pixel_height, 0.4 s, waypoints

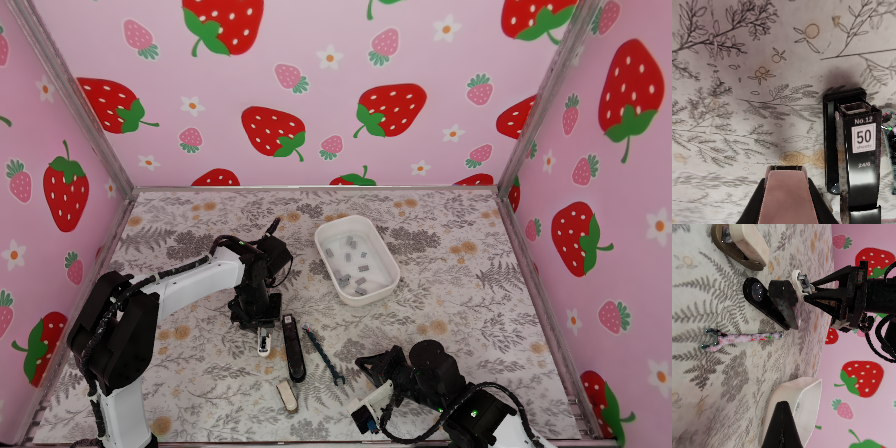R 49 771 285, -73 48 49, -33 -87 35, 0. L -165 827 382, 5 99 -12, 100 -4 3, 27. Camera 885, 0 77 64, 100 0 0

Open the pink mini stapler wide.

R366360130512496497500 L262338030495502506490
